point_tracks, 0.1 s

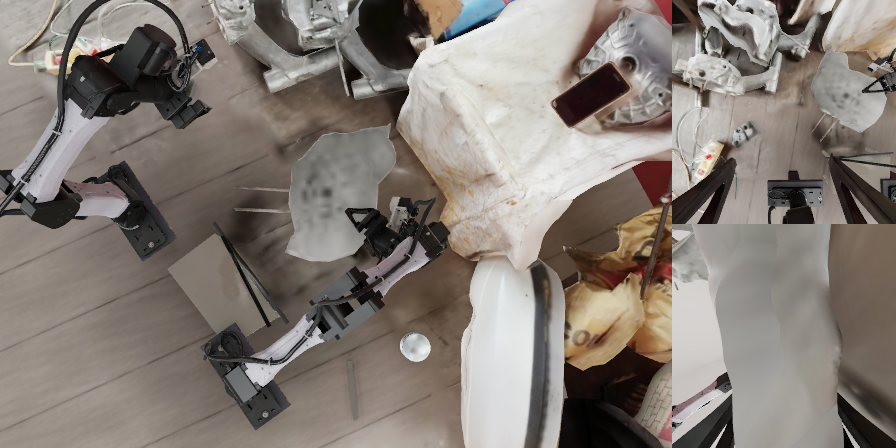R 45 -7 1481, -67 -44 59, 32 54 78, 73. L -273 -253 1180, 38 -15 91, 55 83 -10, 92. Camera 1554, 0 -13 -99
0: (392.2, 244.8, 1.410)
1: (349.2, 210.1, 1.445)
2: (360.9, 231.6, 1.517)
10: (149.4, 85.7, 1.071)
11: (206.9, 113.3, 1.175)
12: (175.2, 65.4, 1.186)

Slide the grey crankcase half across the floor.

0: (393.7, 235.3, 1.415)
1: (350.9, 209.0, 1.463)
2: (359.6, 218.6, 1.505)
10: (149.3, 85.7, 1.071)
11: (206.9, 113.3, 1.175)
12: (175.3, 65.4, 1.186)
